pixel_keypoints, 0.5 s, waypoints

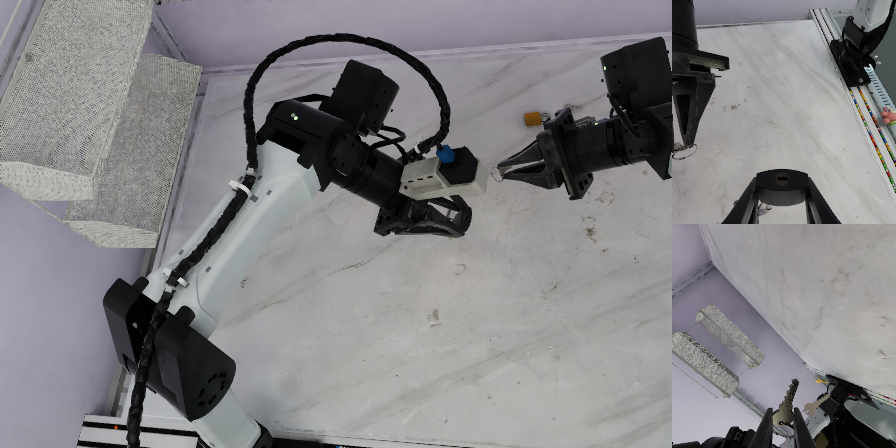R 233 -75 725, -70 15 70, 42 88 23, 14. L 147 -6 657, 86 41 31, -28 88 -39, 32. Camera 848, -21 -42 -88

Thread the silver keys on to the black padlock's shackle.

R738387448637404443642424442 L537420499617491511620471491
